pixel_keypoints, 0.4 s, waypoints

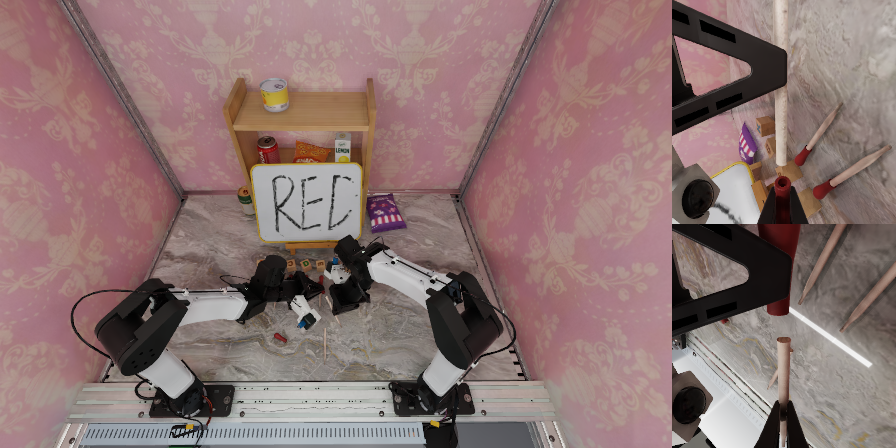R 0 244 817, -44 72 54, 79 2 62, 5. L -48 192 865, 81 9 58, -46 72 53, 10. Camera 874, -1 -63 -78

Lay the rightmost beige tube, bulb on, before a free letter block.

R518587504497627507502626500 L447600500483600497485593503
